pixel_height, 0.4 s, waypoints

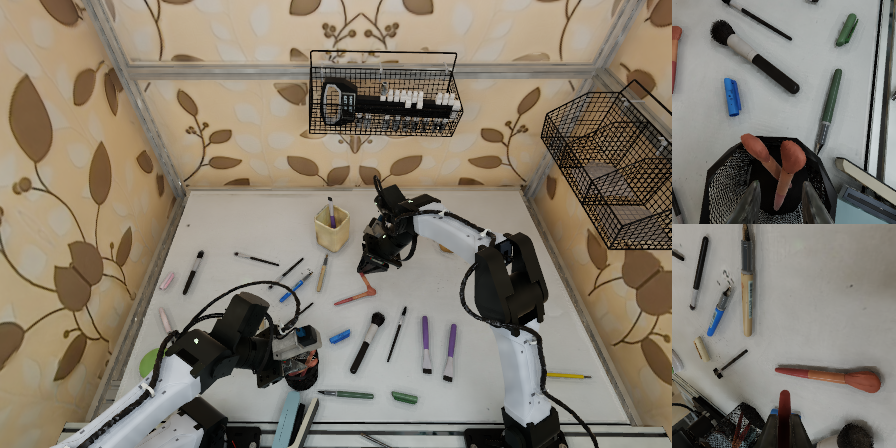R 58 766 515, -56 83 -8, 83 56 -2, 8. L -83 749 280, 65 74 17, 21 3 -98, 28. Camera 857, -1 75 66, 100 1 0

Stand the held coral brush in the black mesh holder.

R332287132433509523492 L311299203559494505524
